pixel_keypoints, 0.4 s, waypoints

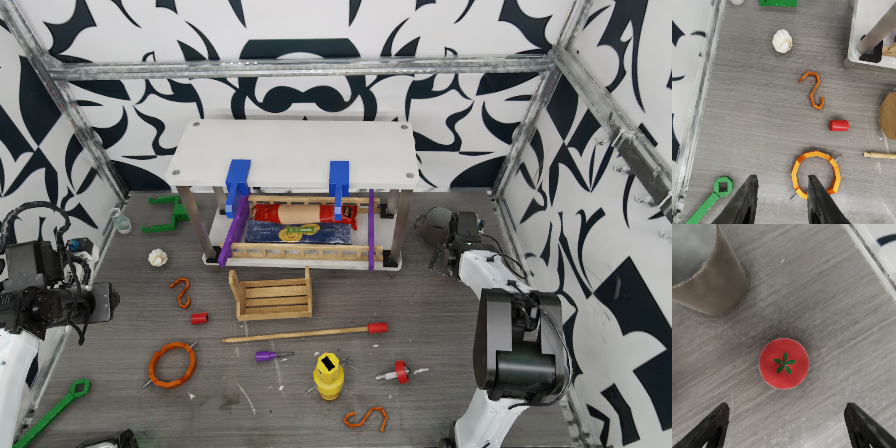R 295 107 962, 25 18 95, 87 38 -31, 84. L -439 146 754, -7 12 99, 99 -10 8, 36. Camera 889, -1 -63 -77

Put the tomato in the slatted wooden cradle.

R623560501599552502643580499 L223617495281603496247607497
